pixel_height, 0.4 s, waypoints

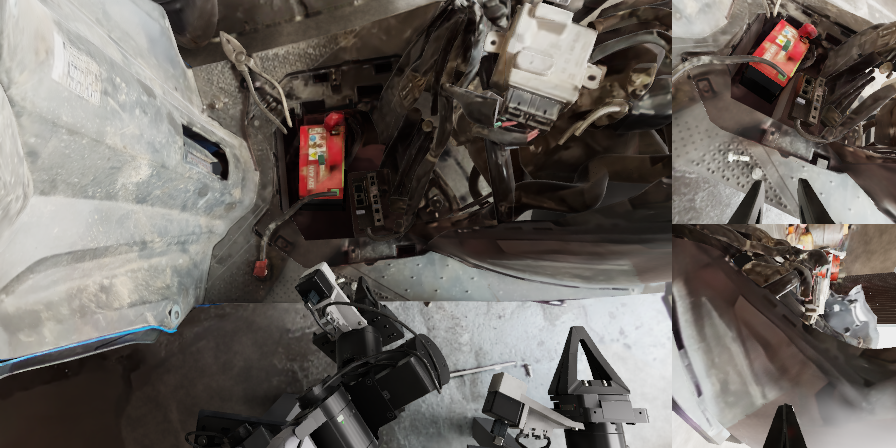R 241 570 -35, 0 20 98, 9 -98 20, 0. L -15 672 25, -7 68 73, 84 -35 41, 25. Camera 785, -6 98 17, 100 6 0

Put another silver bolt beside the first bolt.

R578338215500500500500 L351296120505503495501
